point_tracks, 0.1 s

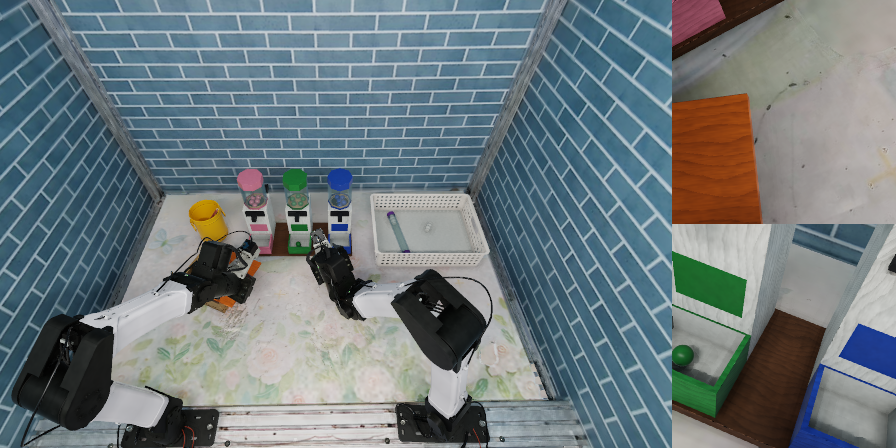R -26 78 930, -20 -44 88, 92 -38 2, 46. L -237 159 900, 29 11 95, 87 38 -31, 0. Camera 867, 0 -64 -77
0: (335.1, 275.7, 0.825)
1: (316.0, 255.8, 0.929)
2: (337.4, 246.9, 0.931)
10: (222.8, 284.6, 0.786)
11: (252.7, 283.3, 0.897)
12: (246.9, 280.1, 0.903)

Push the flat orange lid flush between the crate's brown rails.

0: (338.8, 263.1, 0.805)
1: (323.2, 237.7, 0.907)
2: (347.0, 234.3, 0.907)
10: (218.5, 285.8, 0.796)
11: (247.3, 284.6, 0.908)
12: (241.3, 281.7, 0.914)
